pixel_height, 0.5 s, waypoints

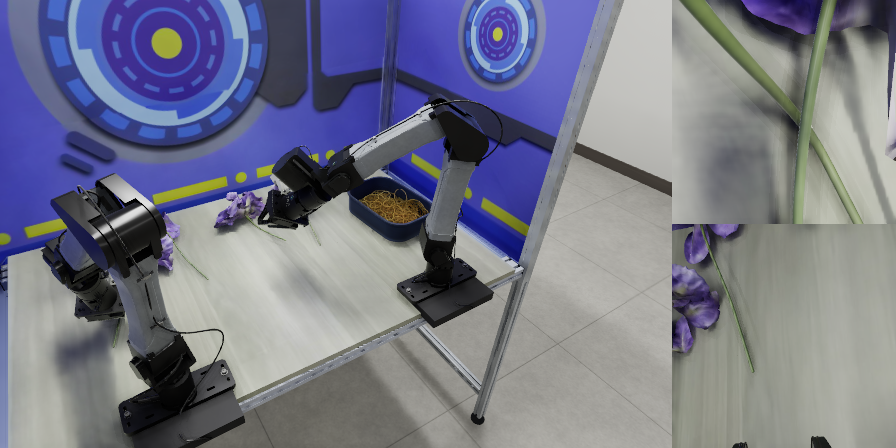R -160 610 868, -70 65 30, 71 56 43, 27. L -484 747 709, -8 92 39, 98 0 20, 24. Camera 765, 0 58 82, 100 0 0

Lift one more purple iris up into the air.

R253205217500506510501 L118316012497500498501
